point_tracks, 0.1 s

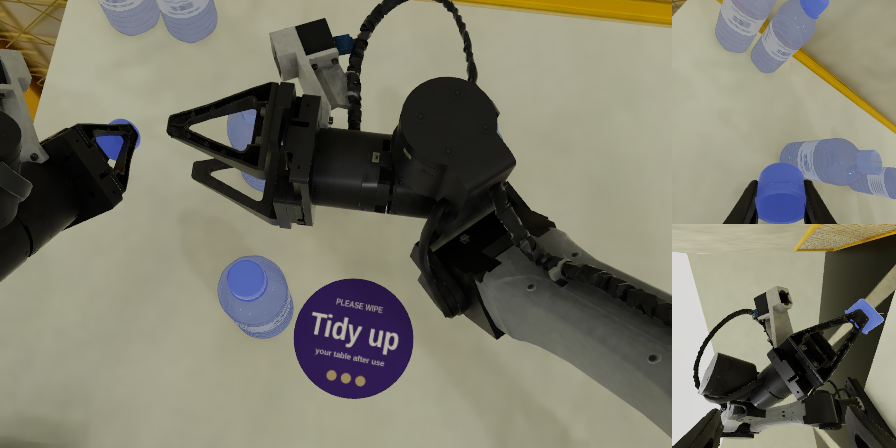R -101 -53 504, -99 -12 4, 0 30 95, 80. L -191 -70 592, 31 -52 80, 82 -28 -50, 30. Camera 701, 0 -29 -96
0: (361.2, 171.2, 0.499)
1: (183.2, 121.3, 0.456)
2: (209.7, 176.4, 0.552)
10: (18.0, 214.2, 0.496)
11: (132.5, 132.8, 0.579)
12: (93.9, 152.4, 0.604)

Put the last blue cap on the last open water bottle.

0: (361.2, 171.3, 0.499)
1: (183.4, 121.4, 0.456)
2: (209.5, 176.4, 0.551)
10: (-7.0, 238.9, 0.462)
11: (113.1, 124.4, 0.521)
12: (94.6, 121.7, 0.531)
